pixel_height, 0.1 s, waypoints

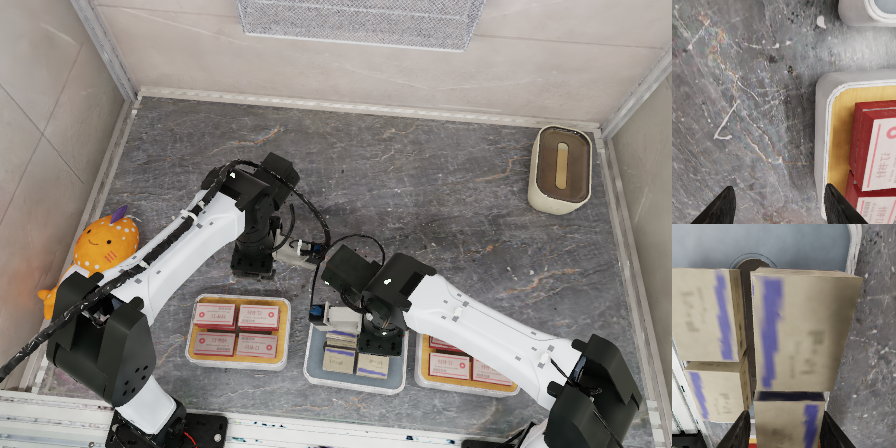R 87 805 198, 0 100 0, 14 0 99, 45. L -114 789 319, 1 100 1, -10 1 -99, 57. Camera 917, 2 89 45, 100 -2 0

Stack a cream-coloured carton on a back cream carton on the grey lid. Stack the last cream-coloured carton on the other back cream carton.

R381331135500500500499 L263263128501500501499
